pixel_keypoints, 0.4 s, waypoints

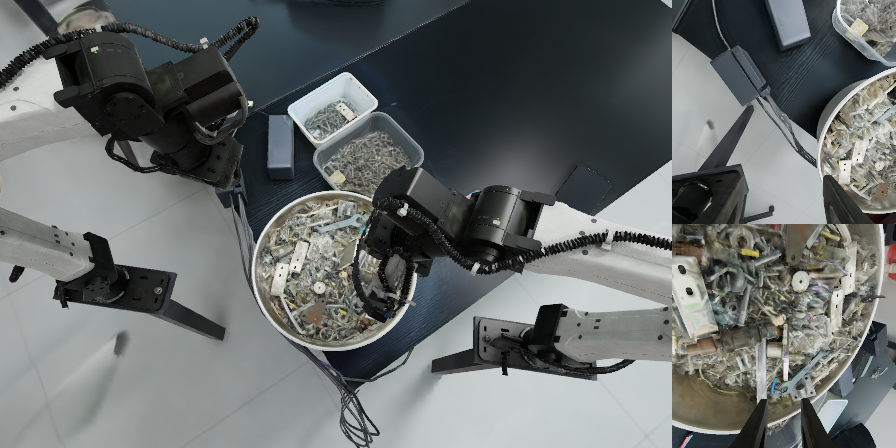R 57 37 641, -47 15 87, -81 -47 -35, 23. L -179 -78 624, 12 22 97, 95 27 -18, 56. Camera 770, 0 -37 -93

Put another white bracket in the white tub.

R561529583530549570507531569 L345374500404433501362416499
